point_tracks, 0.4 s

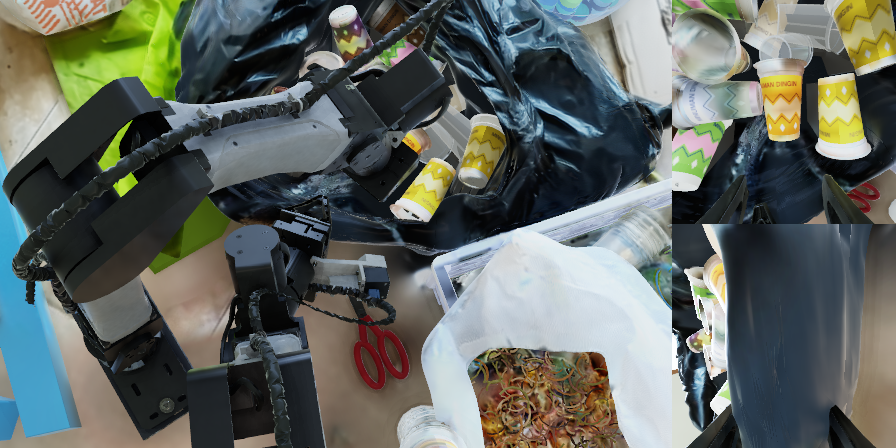R -23 -3 980, 31 -59 75, -13 75 65, 59. L 45 -75 922, 17 6 98, 76 63 -16, 53. Camera 1049, 0 -24 -97
0: (282.9, 283.5, 0.890)
1: (321.2, 197.1, 0.954)
2: (314.1, 244.8, 1.005)
10: (360.6, 144.7, 0.804)
11: (398.3, 180.3, 0.916)
12: (350.8, 141.6, 0.928)

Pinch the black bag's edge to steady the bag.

0: (282.9, 283.6, 0.890)
1: (320.7, 200.3, 0.957)
2: (314.5, 242.3, 1.002)
10: (361.3, 148.4, 0.817)
11: (396.3, 183.1, 0.930)
12: (349.7, 145.3, 0.941)
